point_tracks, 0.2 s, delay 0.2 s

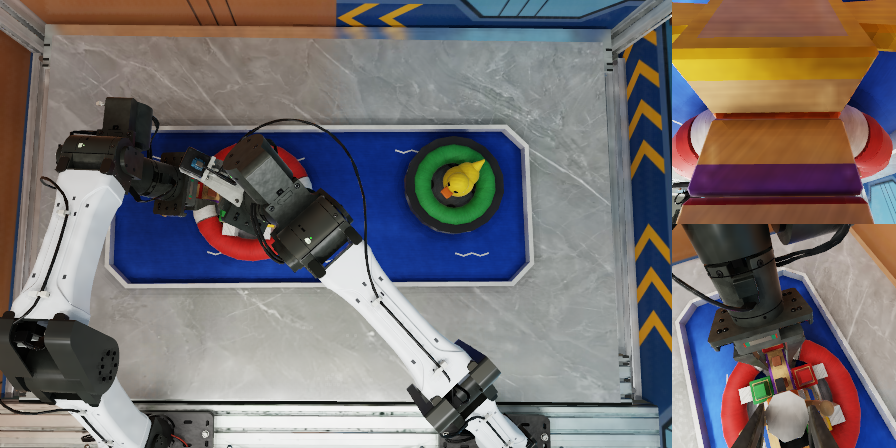R -160 -56 685, -63 -22 75, 42 -90 9, 30. L -222 -55 796, 49 12 86, 11 -99 8, 31. Camera 860, 1 -10 -100
0: (272.2, 200.8, 0.595)
1: (223.7, 201.5, 0.683)
2: (238.0, 172.2, 0.687)
10: (153.3, 178.8, 0.692)
11: (212.4, 178.9, 0.798)
12: (208.6, 207.3, 0.794)

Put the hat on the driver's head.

0: (271.1, 203.9, 0.586)
1: (221.2, 202.0, 0.672)
2: (234.3, 174.2, 0.676)
10: (153.3, 178.8, 0.692)
11: (211.3, 187.5, 0.796)
12: (209.7, 198.6, 0.795)
